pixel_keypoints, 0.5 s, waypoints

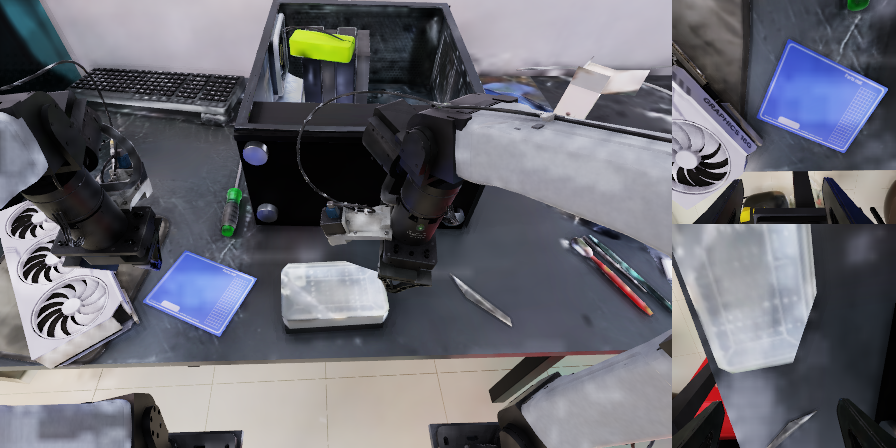R 84 56 546, -13 59 80, 11 -79 60, 80. L -278 54 517, -1 54 84, 100 -2 2, 57. Camera 564, 1 -63 -77

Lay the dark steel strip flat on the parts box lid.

R647504512610606526628552488 L254485500331557500271559500
